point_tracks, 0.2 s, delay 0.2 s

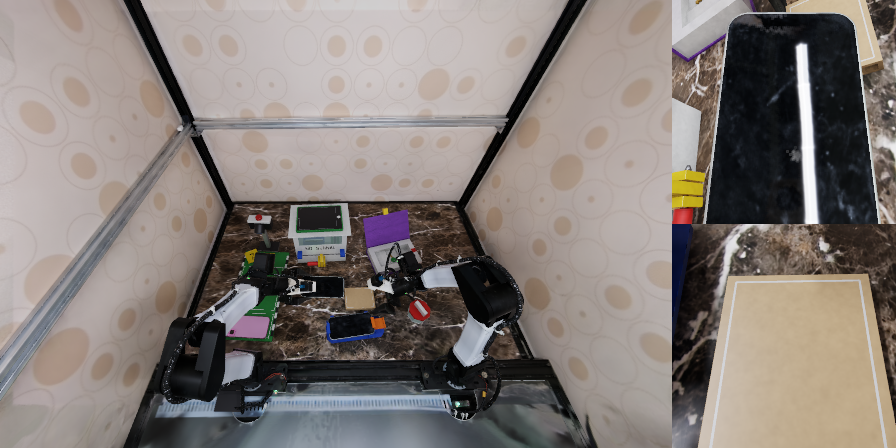R 135 273 908, -79 46 41, -6 -72 69, 94. L -97 215 850, 75 17 64, -2 97 -24, 71. Camera 887, 0 -64 -76
0: (402.3, 286.9, 0.860)
1: (375.5, 313.6, 0.869)
2: (370.3, 284.6, 0.948)
10: (276.1, 286.1, 0.773)
11: (307.1, 300.5, 0.839)
12: (308.3, 273.1, 0.861)

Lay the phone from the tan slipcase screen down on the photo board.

0: (406.9, 275.1, 0.836)
1: (375.7, 299.2, 0.839)
2: (372.9, 271.1, 0.921)
10: (278.1, 287.1, 0.756)
11: (311.7, 293.1, 0.830)
12: (313.5, 270.0, 0.819)
